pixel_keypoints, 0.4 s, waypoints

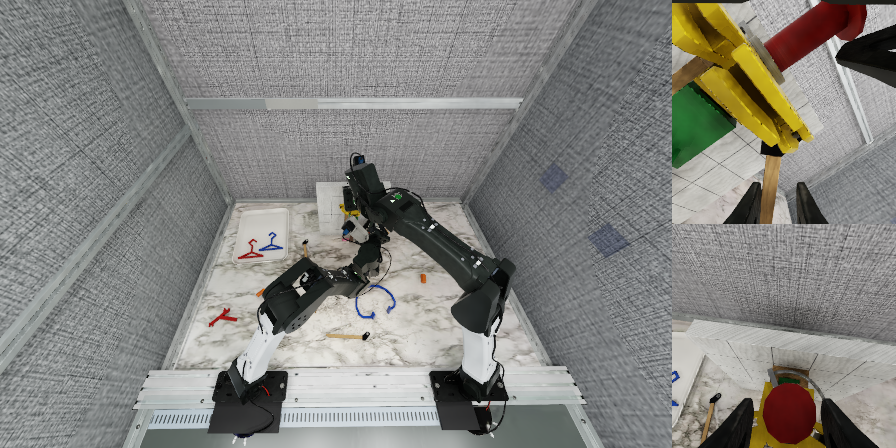R 62 -100 712, -12 -33 94, 99 -14 8, 49. L 128 -17 767, 15 -86 49, 53 -35 -77, 27. Camera 796, 0 -64 -77

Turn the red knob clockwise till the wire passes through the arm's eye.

R529466502507454500531449501 L535541500543488495532497505
